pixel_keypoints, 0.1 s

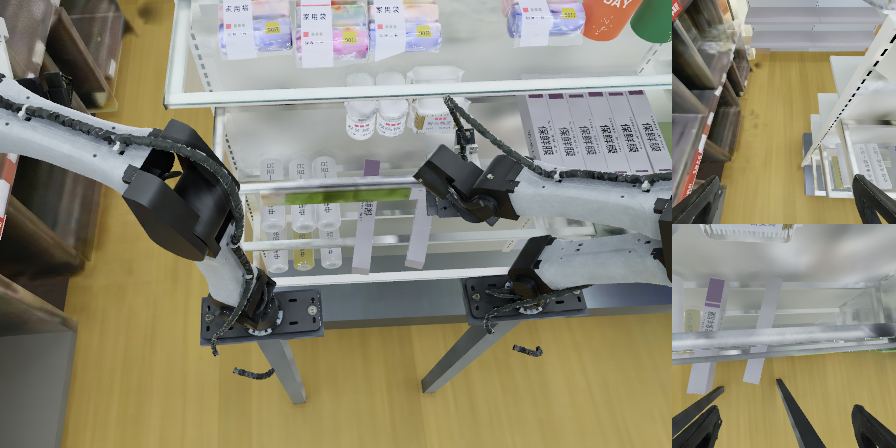R 233 -57 938, 13 -14 98, 99 -5 -14, 93. L -426 -193 716, -7 -51 86, 100 -8 4, 93. Camera 1132, 0 -44 -90

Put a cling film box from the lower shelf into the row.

R620476505580470503642472509 L157338500
